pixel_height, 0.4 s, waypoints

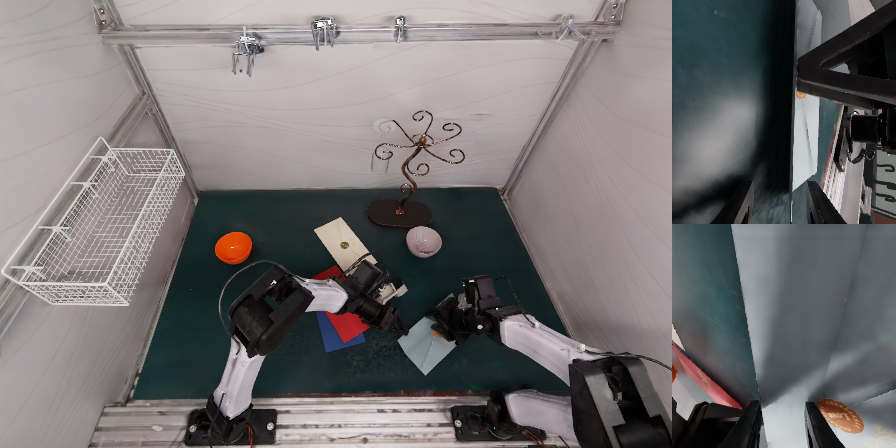R 254 856 363, -46 82 34, 52 56 -65, 31. L 164 857 338, 78 55 -30, 38 -80 -47, 34. Camera 883, -1 77 64, 100 1 0

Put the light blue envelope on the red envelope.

R436331010490500495498 L408338030502500498499
